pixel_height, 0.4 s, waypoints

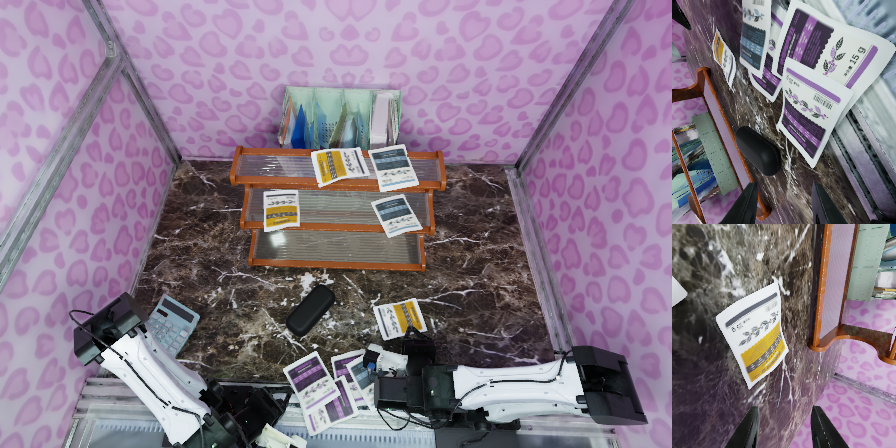R 168 877 230, 0 60 80, 2 -80 60, 36. L -118 869 103, 51 67 53, -47 74 -49, 36. Camera 973, -1 85 53, 100 1 0

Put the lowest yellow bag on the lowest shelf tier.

R415337100504499497501 L283398104499500499500
